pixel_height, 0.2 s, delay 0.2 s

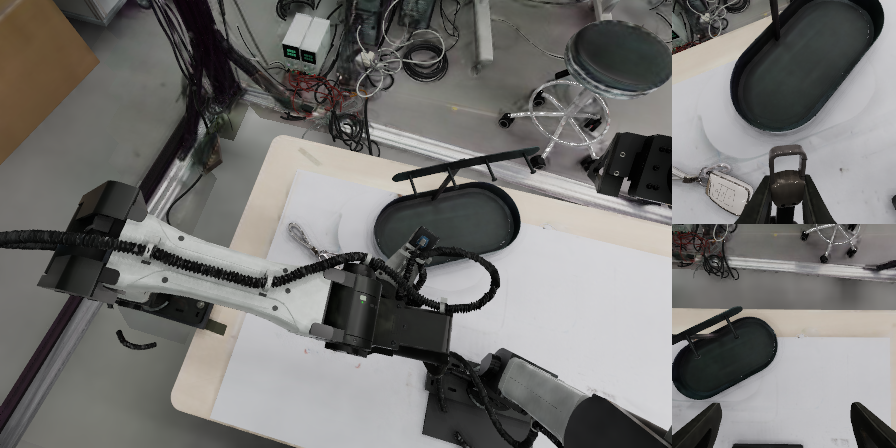R 372 401 212, 12 89 44, 97 0 -26, 94. L 92 577 133, 35 78 52, 79 5 -61, 21. Camera 704, 0 93 36, 100 0 0

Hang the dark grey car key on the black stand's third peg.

R637180303 L427248167536491474479
